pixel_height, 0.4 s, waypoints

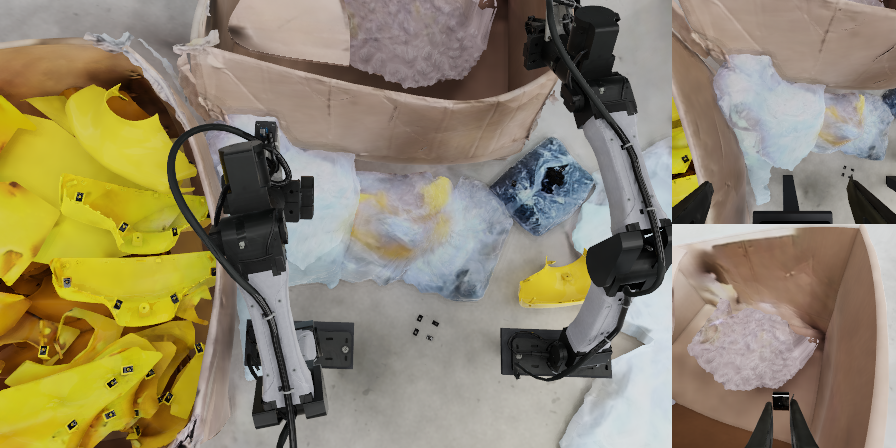R 357 952 527, -20 57 80, 97 0 23, 11. L -103 886 213, 3 88 48, 100 -1 -3, 92. Camera 1504, 0 99 17, 100 0 0

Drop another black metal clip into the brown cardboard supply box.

R534025552500500500516 L273186617500500500500
